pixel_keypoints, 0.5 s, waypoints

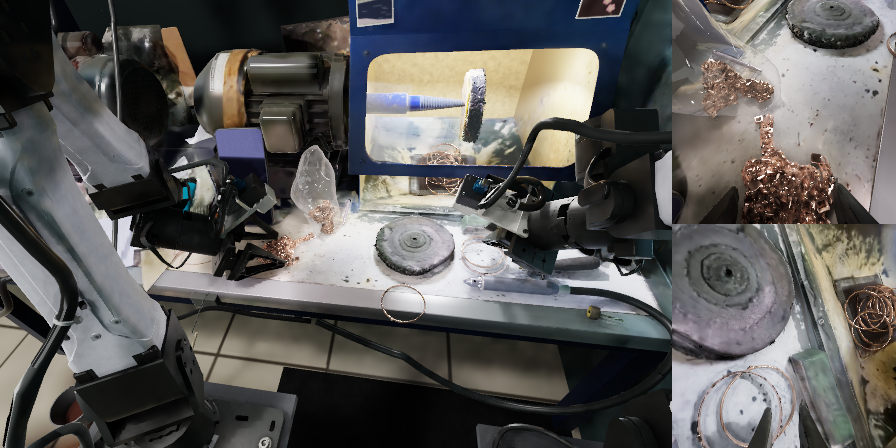R 227 15 511, -28 11 95, 40 -89 22, 15. L -100 38 564, 83 21 51, 26 66 -71, 60. Camera 430, -9 -71 -70

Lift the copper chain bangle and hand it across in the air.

R729502500652530501659501499 L368509390457564396449511402
